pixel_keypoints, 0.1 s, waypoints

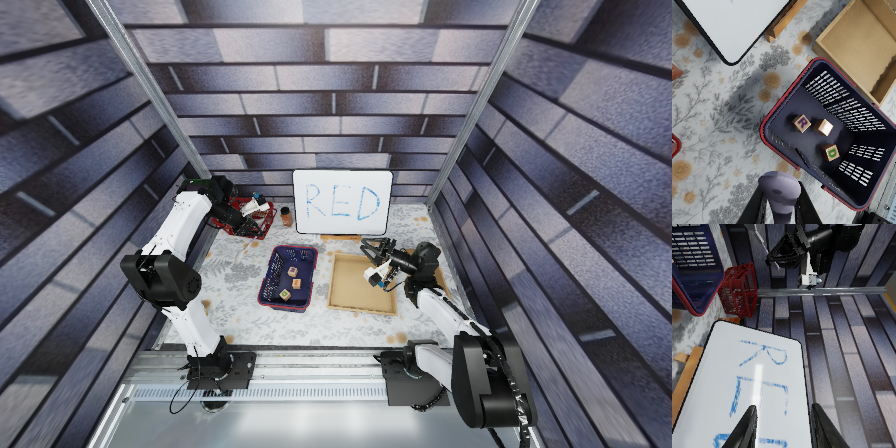R 94 68 647, -88 -37 31, 0 -64 -77, 40. L -279 30 717, 52 48 71, 54 45 -71, 21. Camera 799, 0 -63 -77

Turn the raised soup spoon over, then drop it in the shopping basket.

R565553504528537503530522504 L392487536415519552414513529
